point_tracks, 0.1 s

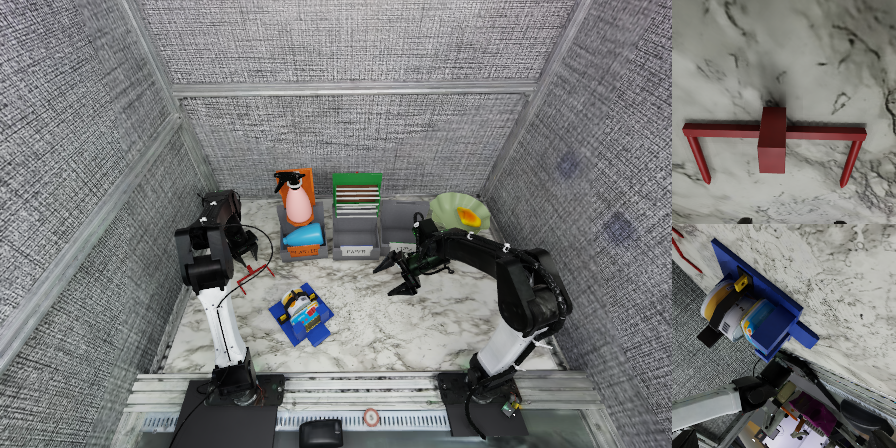R 143 170 822, -81 50 30, 55 83 10, 78. L -292 124 939, 19 78 60, 77 -50 40, 36. Camera 856, -2 -66 -75
0: (421.1, 262.9, 0.786)
1: (375.5, 268.2, 0.817)
2: (393.1, 294.9, 0.827)
10: (235.0, 233.8, 0.867)
11: (256.9, 256.2, 0.950)
12: (242.0, 265.4, 0.927)

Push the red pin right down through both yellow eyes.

0: (421.1, 262.9, 0.786)
1: (375.5, 268.1, 0.817)
2: (393.2, 295.0, 0.827)
10: (231.9, 232.7, 0.871)
11: (253.7, 255.5, 0.953)
12: (238.7, 264.5, 0.930)
